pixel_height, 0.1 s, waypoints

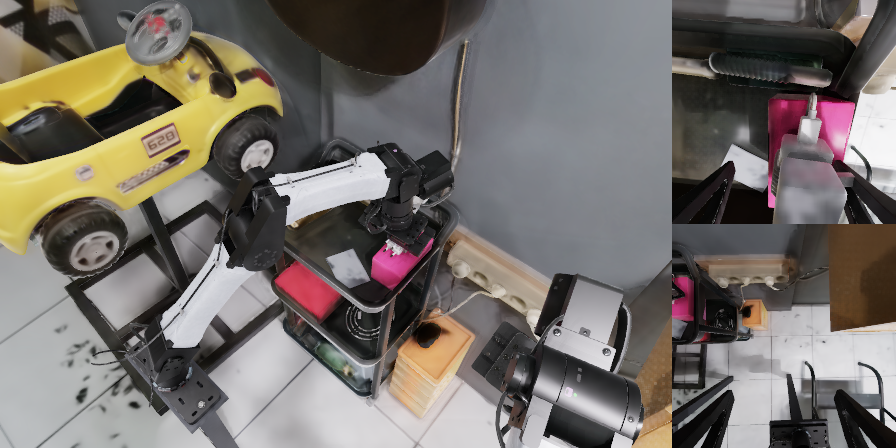R 244 562 199, 33 88 34, 72 -1 -69, 95. L 120 775 576, 9 98 18, 80 4 -60, 94. Camera 862, 0 78 62, 100 0 0

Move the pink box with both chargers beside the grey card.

R540384300 L403248073497505498501
